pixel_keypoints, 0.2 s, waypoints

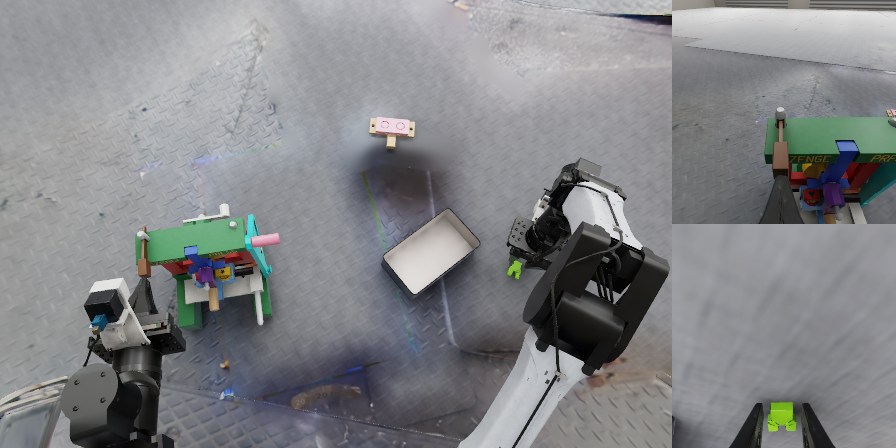R 359 70 893, -5 47 88, 90 41 -16, 29. L -264 88 634, -16 -80 58, 99 -15 7, 0. Camera 875, 0 -36 -93

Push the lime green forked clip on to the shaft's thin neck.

R711512502672548501693562502 L302722500317593500303597500
